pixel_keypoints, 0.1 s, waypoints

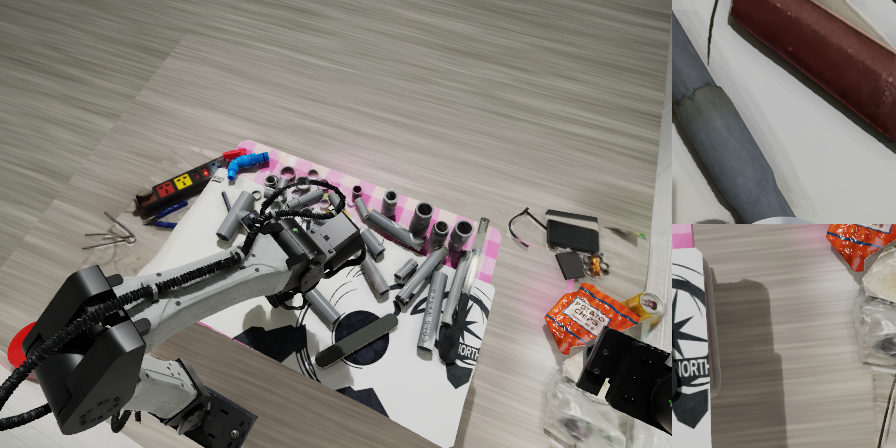R 329 159 473, 22 1 98, 90 39 -21, 94. L -96 89 767, -25 13 96, 78 -55 28, 33. Camera 813, 0 -46 -89

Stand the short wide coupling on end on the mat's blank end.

R860786500 L419610532397551486387561499
